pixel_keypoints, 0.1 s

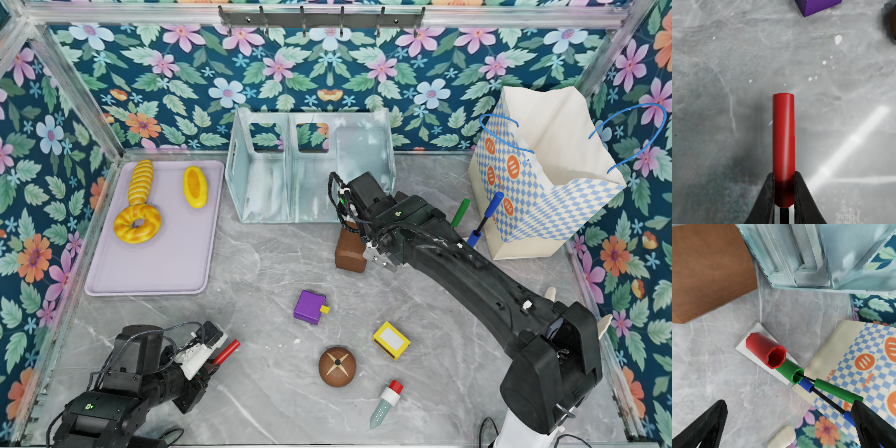R 126 12 789, 28 -5 96, 44 -88 -17, 92. L -236 267 759, 39 7 92, 73 58 -36, 14. Camera 853, 1 -53 -85

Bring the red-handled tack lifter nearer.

R540525507523533513570478502 L343730532398716521394702515
